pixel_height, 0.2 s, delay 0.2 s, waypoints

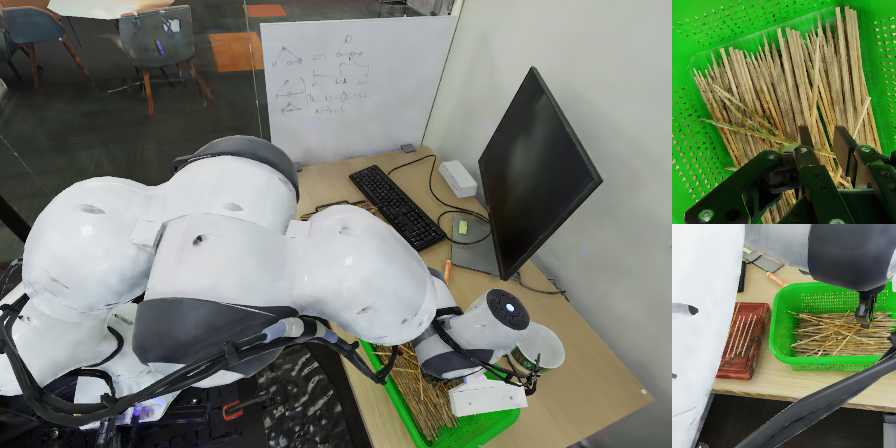R 284 775 235, -1 100 -1, -99 -1 -12, 24. Camera 875, 4 74 67, 100 -6 0

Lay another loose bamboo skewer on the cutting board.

R441381099501502499501
